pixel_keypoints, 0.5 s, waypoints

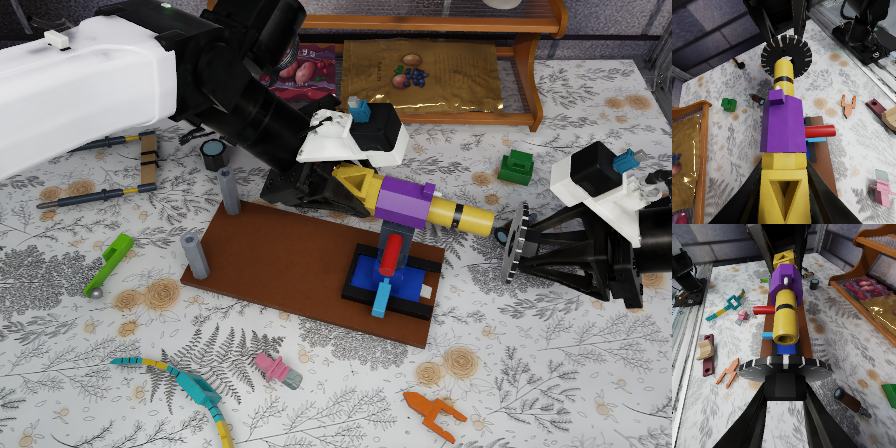R 196 26 530, -82 11 56, 29 -76 57, 36. L 26 -32 543, 73 46 51, -30 88 -36, 38. Camera 590, 1 -59 -81

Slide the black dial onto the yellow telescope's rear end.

R829504487683527501686503462 L431355500518483504531422497
